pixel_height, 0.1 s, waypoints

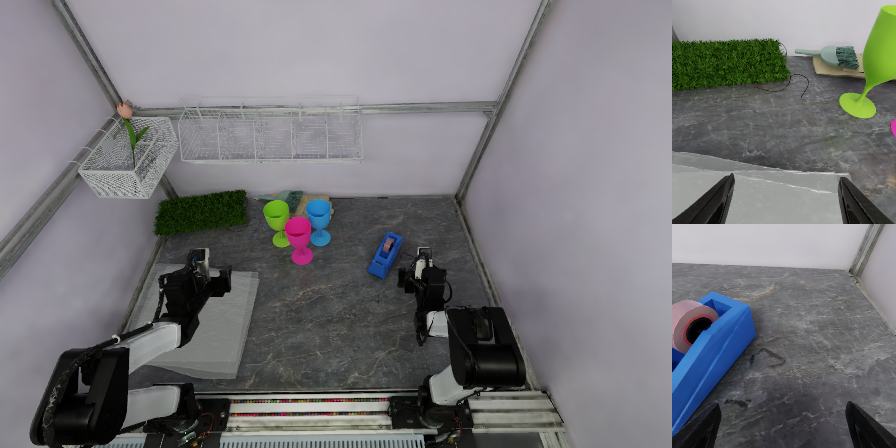R 258 820 497, 9 41 91, 100 -7 -7, 91. L -364 785 472, 6 41 91, 100 -4 -5, 75. Camera 887, 0 77 64, 100 0 0

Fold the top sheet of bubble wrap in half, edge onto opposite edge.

L221281091473498502486
